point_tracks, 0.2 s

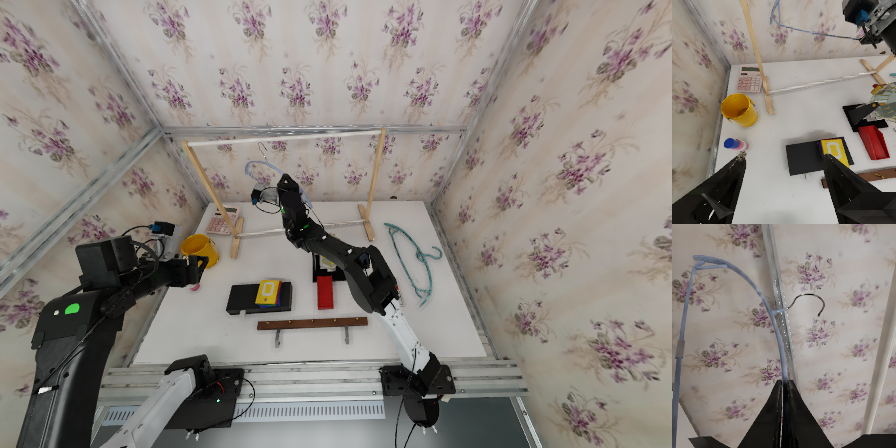R -173 -160 747, -22 -85 48, 19 -52 -84, 7. L -383 93 570, 4 -17 98, 100 6 -4, 79. Camera 791, 1 -64 -77
0: (289.9, 205.8, 0.690)
1: (285.7, 180.2, 0.759)
2: (285.6, 174.7, 0.736)
10: (149.0, 278.8, 0.452)
11: (208.3, 260.8, 0.568)
12: (171.4, 258.4, 0.572)

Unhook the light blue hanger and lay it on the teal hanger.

0: (291.2, 212.6, 0.682)
1: (286.8, 184.6, 0.744)
2: (286.9, 180.7, 0.727)
10: (149.0, 278.8, 0.452)
11: (208.4, 260.8, 0.568)
12: (171.4, 258.4, 0.572)
